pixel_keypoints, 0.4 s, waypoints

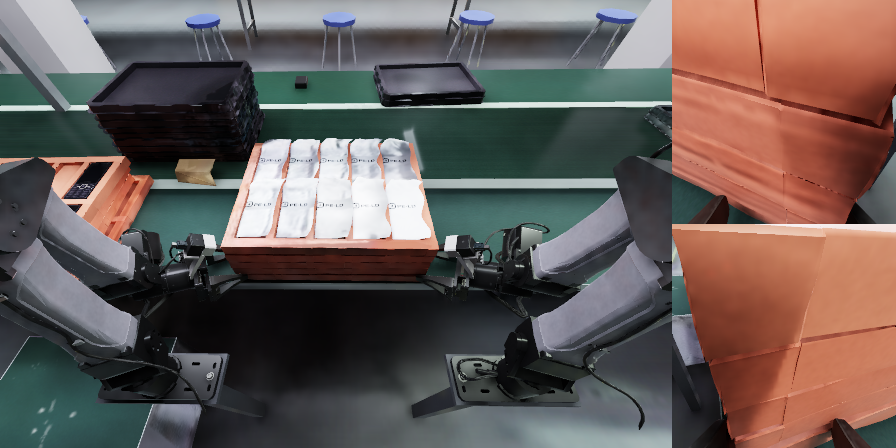R 195 89 600, -90 -11 43, 34 -80 49, 63. L -217 91 611, 89 -16 43, 40 73 -56, 64. Camera 561, -1 -61 -79

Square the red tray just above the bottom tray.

R649588480584591460587553452 L346578492409584467406541466
